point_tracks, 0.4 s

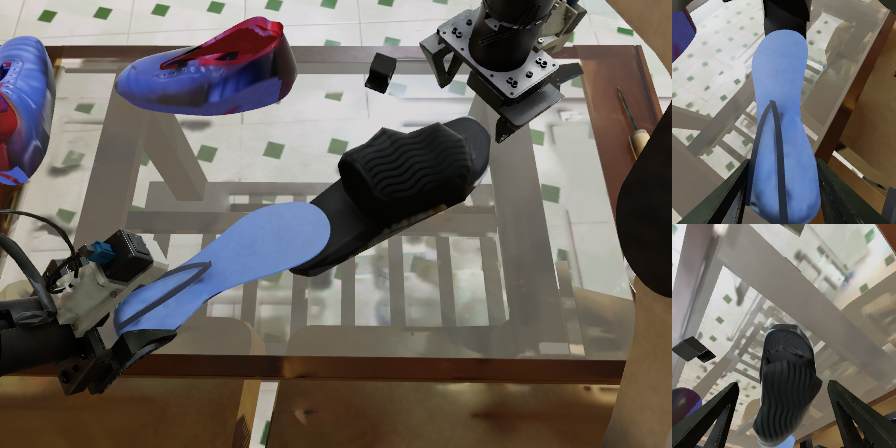R 156 -132 555, 1 41 91, 60 73 -33, 92. L -186 86 495, 57 -2 82, 55 76 -36, 65. Camera 539, -1 -41 -91
0: (508.5, 22.5, 0.445)
1: (441.9, 74.4, 0.573)
2: (511.0, 139.7, 0.536)
10: (18.2, 334.8, 0.396)
11: (167.9, 346.2, 0.480)
12: (132.8, 276.3, 0.510)

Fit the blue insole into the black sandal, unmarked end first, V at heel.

0: (506.8, 27.0, 0.452)
1: (441.6, 78.8, 0.580)
2: (510.3, 143.3, 0.541)
10: (18.5, 334.0, 0.396)
11: (160.9, 328.3, 0.485)
12: (143.1, 291.4, 0.501)
